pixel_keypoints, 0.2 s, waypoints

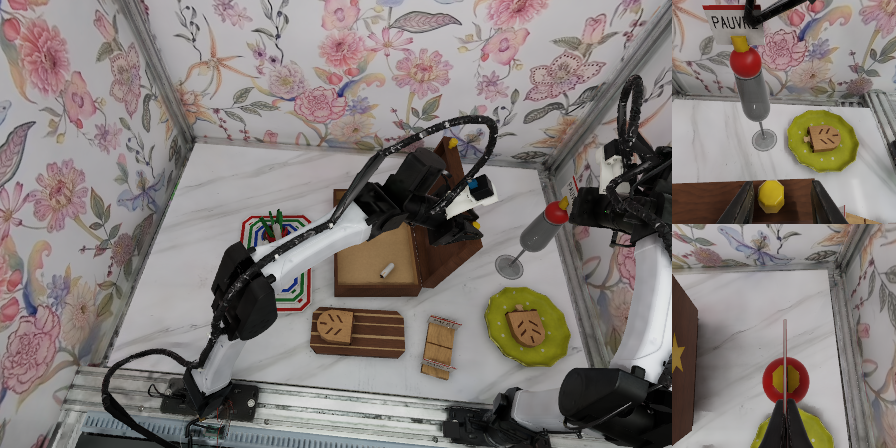R 464 -39 720, 5 -17 98, 99 11 -3, 1. L 266 4 729, 90 24 35, -2 84 -54, 38. Camera 899, 2 -54 -84

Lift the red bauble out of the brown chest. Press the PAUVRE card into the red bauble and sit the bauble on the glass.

R785485502737469501745470501 L591482516642521519637488514
